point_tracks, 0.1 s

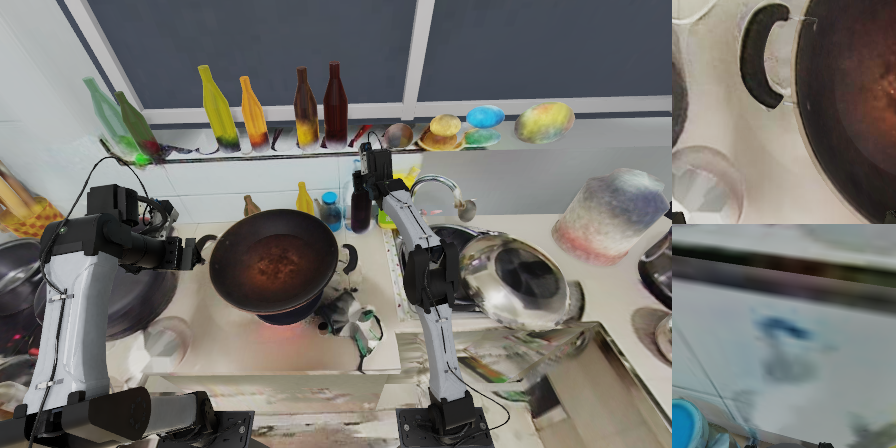R 87 -158 931, -19 -31 93, 97 -19 14, 29. L -362 80 637, 3 25 97, 100 -5 -2, 92. Camera 812, -3 -69 -72
0: (373.6, 183.1, 0.819)
1: (355.0, 178.1, 0.928)
2: (369.2, 175.6, 0.935)
10: (140.2, 250.7, 0.521)
11: (201.8, 257.9, 0.636)
12: (153.5, 260.0, 0.638)

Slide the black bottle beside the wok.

0: (376.2, 184.0, 0.770)
1: (357.3, 177.1, 0.877)
2: (368.3, 175.0, 0.882)
10: (140.1, 250.7, 0.521)
11: (201.8, 257.8, 0.636)
12: (153.5, 259.9, 0.638)
